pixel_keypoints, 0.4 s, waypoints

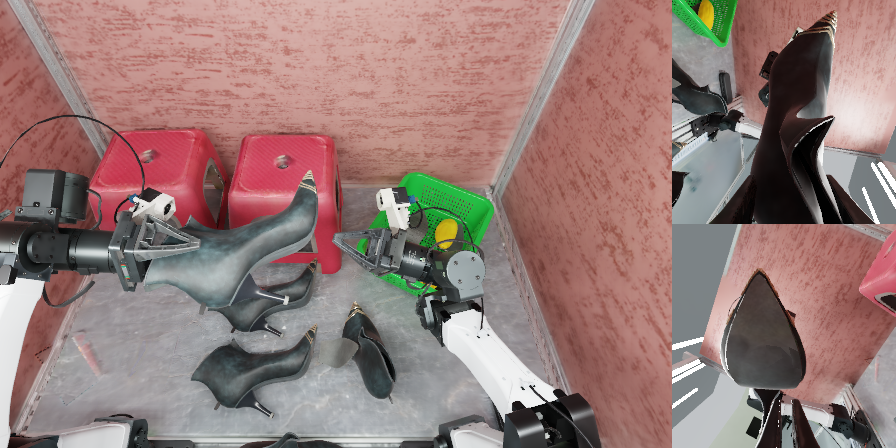R 9 25 627, -95 -29 -10, -17 23 96, 6. L -201 45 548, 98 7 20, 19 -67 -72, 49. Camera 891, 1 -63 -78

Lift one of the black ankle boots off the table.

R575555498507522504504525495 L263540498356539531358556473
